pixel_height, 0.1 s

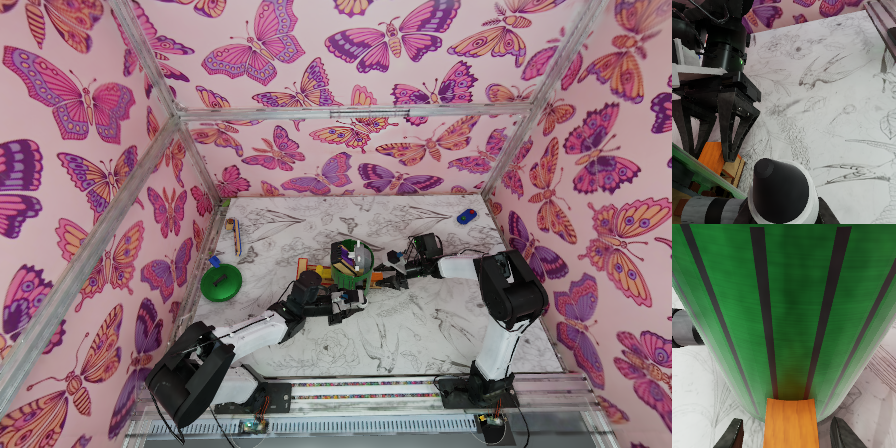R 129 825 436, -93 37 -2, -2 1 100, 49. L 58 764 317, 91 37 19, 11 23 -97, 31. Camera 888, -1 78 62, 100 1 0

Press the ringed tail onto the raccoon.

R378276063500500500501 L359302125501500499469
